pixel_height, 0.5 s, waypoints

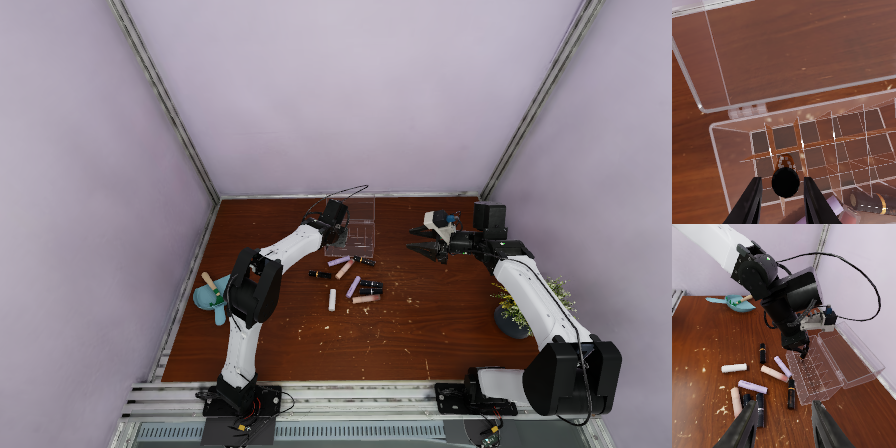R 190 600 441, -91 28 31, 28 -16 95, 40. L -18 791 599, 13 80 58, 97 2 -24, 32. Camera 872, -1 77 64, 100 2 0

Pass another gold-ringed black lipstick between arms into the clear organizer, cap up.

R412239272500500500501 L341234123502543521493
